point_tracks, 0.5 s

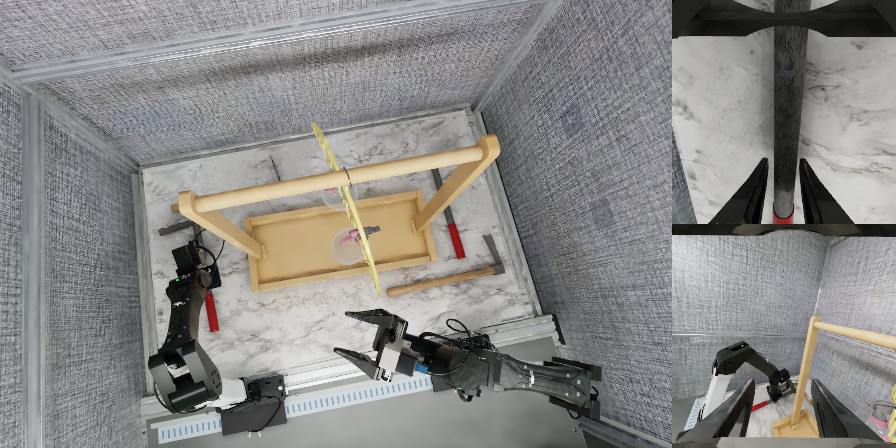R 17 184 633, -94 -31 -15, 30 -95 8, 59. L -399 163 1140, -22 7 97, 95 -21 23, 34. Camera 1168, 0 -23 -97
0: (410.8, 351.9, 0.651)
1: (339.1, 356.3, 0.629)
2: (353.3, 310.5, 0.636)
10: (199.5, 280.7, 1.023)
11: (213.9, 275.3, 1.146)
12: (195.5, 279.7, 1.134)

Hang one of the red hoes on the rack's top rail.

0: (410.8, 351.9, 0.651)
1: (339.1, 356.5, 0.629)
2: (353.4, 310.3, 0.636)
10: (200.6, 281.6, 1.026)
11: (214.7, 276.8, 1.149)
12: (196.7, 280.7, 1.137)
